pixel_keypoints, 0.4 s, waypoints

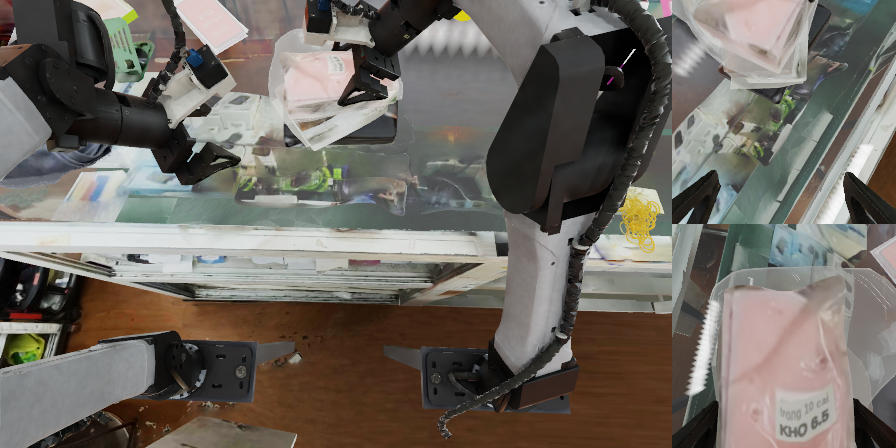R 10 -237 538, -60 23 76, -10 -97 21, 91. L -170 -127 487, 52 -9 85, 52 82 -23, 92. Camera 565, -1 -31 -95

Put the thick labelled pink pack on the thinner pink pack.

R565190470510319476502221473 L296347500401415499364322501
